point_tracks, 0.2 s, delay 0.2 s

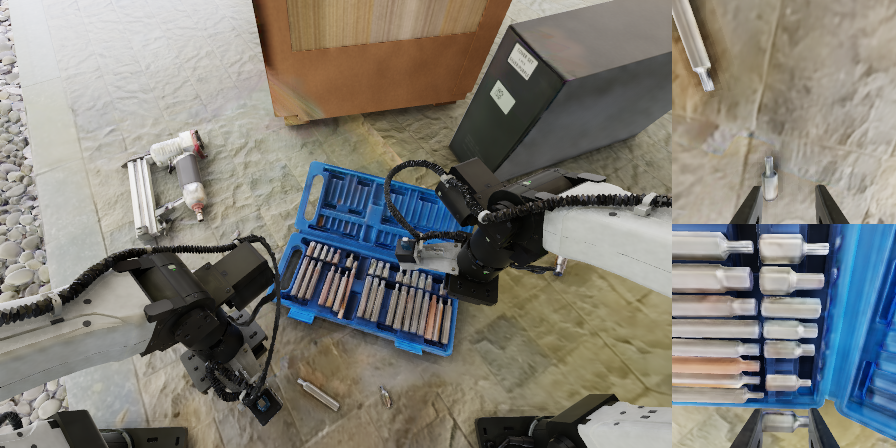R 200 103 534, 0 50 86, 28 -83 48, 28. L -139 222 491, 14 67 73, -72 57 -39, 34. Camera 566, 1 -49 -87
0: (484.9, 255.4, 0.430)
1: (454.3, 299.1, 0.522)
2: (457.2, 272.4, 0.545)
10: (212.8, 335.5, 0.404)
11: (230.9, 381.6, 0.481)
12: (259.8, 355.3, 0.502)

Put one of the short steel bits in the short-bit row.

0: (482.4, 256.0, 0.435)
1: (452.5, 295.8, 0.530)
2: (455.1, 275.1, 0.548)
10: (220.9, 333.8, 0.416)
11: (239.8, 376.3, 0.496)
12: (267.6, 350.3, 0.515)
